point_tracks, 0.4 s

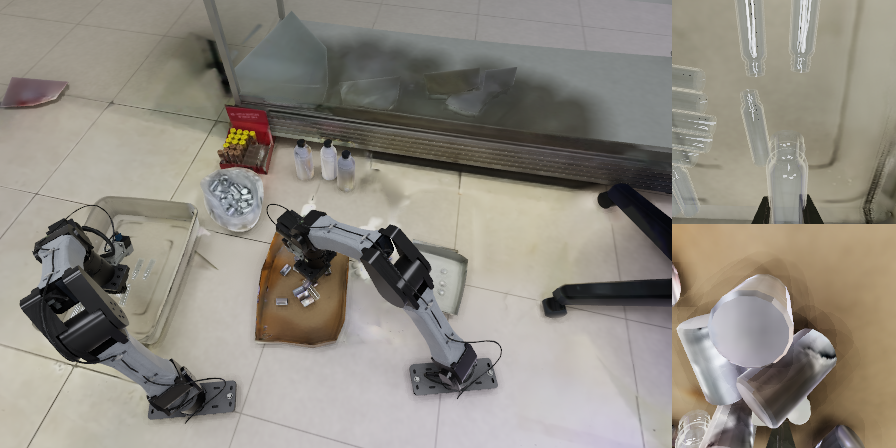R -51 138 1059, 3 53 85, 65 -66 39, 0. L -558 168 976, -1 52 85, 99 10 -6, 16. Camera 989, -2 -52 -85
0: (314.5, 253.6, 0.957)
1: (315.3, 275.9, 1.055)
2: (320.1, 270.8, 1.063)
10: (95.0, 269.4, 0.874)
11: (126.6, 289.7, 0.975)
12: (113.2, 288.1, 0.977)

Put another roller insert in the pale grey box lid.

0: (311.8, 251.2, 0.960)
1: (312.9, 273.8, 1.057)
2: (317.7, 268.7, 1.065)
10: (108.5, 280.8, 0.917)
11: (137.0, 300.1, 1.017)
12: (126.8, 299.0, 1.019)
